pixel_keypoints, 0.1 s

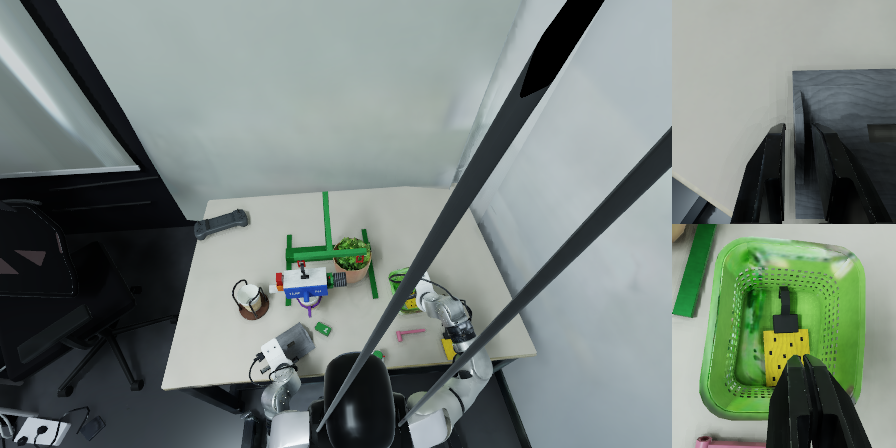R 263 224 985, -1 0 100, 96 -29 1, 0. L -189 406 954, -40 -2 92, 83 -44 35, 15. Camera 1023, -1 -62 -78

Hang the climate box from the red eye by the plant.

R593618500578605500584602500 L450720497447688499434700495
